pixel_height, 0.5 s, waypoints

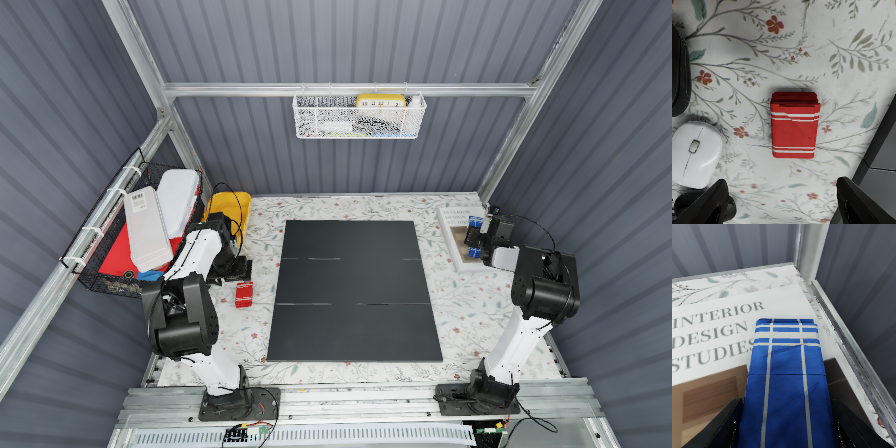R 515 817 621, 26 56 79, 96 -4 -28, 61. L -304 793 415, -4 100 0, 99 4 14, 78. Camera 887, 0 78 63, 100 -1 0

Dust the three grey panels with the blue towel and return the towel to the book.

R475230069509493503519 L234282094500500500501
